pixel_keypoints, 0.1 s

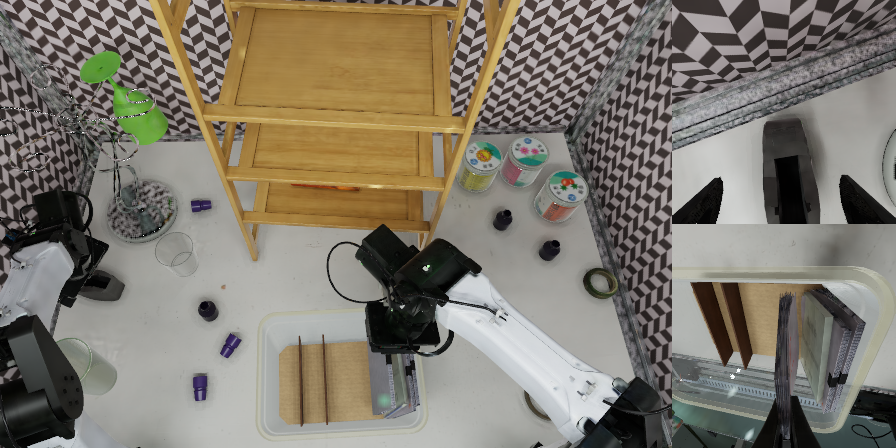R 80 192 768, -18 59 78, 98 4 20, 7. L -497 96 931, -43 28 86, 33 -83 44, 82. Camera 941, -1 -47 -88

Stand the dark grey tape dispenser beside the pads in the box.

R573633504544685504558685502 L238555500253543499225609502
